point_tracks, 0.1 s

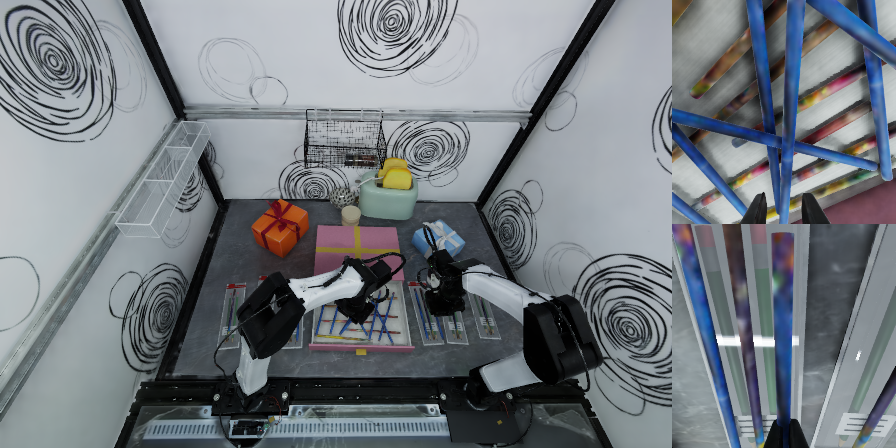R 319 283 867, -1 67 74, 100 -3 4, 6. L 49 282 837, -3 65 76, 78 49 -39, 20. Camera 884, 2 -64 -77
0: (448.4, 295.1, 0.778)
1: (432.3, 313.2, 0.866)
2: (440.3, 312.9, 0.867)
10: (355.4, 298.7, 0.746)
11: (357.4, 320.1, 0.829)
12: (346.9, 312.0, 0.844)

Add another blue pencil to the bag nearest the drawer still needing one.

0: (445.8, 295.5, 0.794)
1: (430.8, 312.2, 0.885)
2: (436.8, 311.9, 0.886)
10: (356.1, 300.1, 0.761)
11: (358.4, 320.5, 0.845)
12: (348.3, 312.3, 0.861)
